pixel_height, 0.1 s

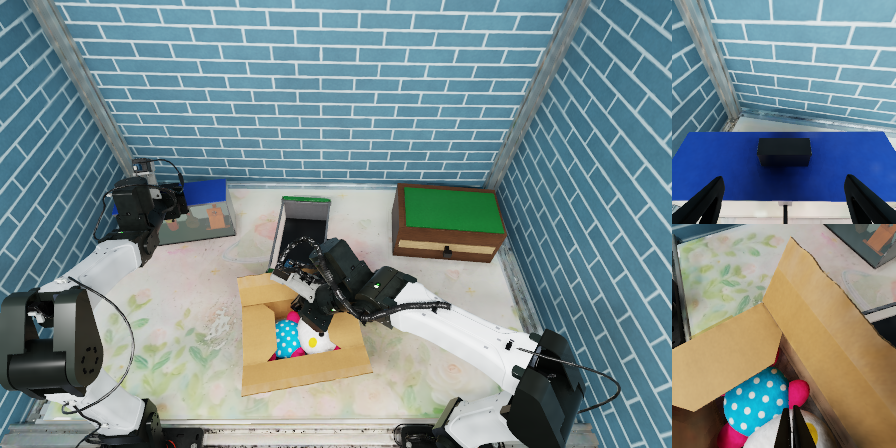R -65 682 348, -66 72 21, 35 5 93, 0. L -412 653 635, -19 34 92, 98 0 20, 84. Camera 875, 2 77 64, 100 -2 0

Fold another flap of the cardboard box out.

R294309189506490500500 L161192222500500500501
